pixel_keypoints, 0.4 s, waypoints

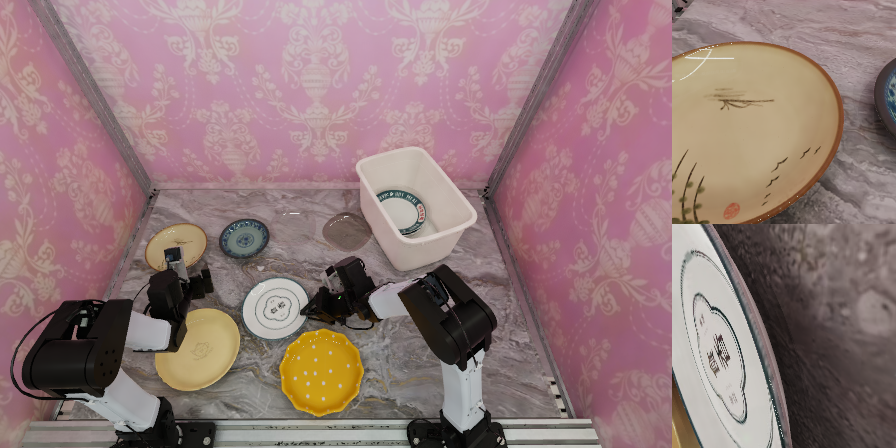R -74 231 921, -81 33 48, 58 53 61, 20. L -394 122 944, -18 -47 87, 98 -12 14, 93. Camera 883, 0 -62 -78

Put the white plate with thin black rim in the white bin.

R509615504469626513473631499 L343612500
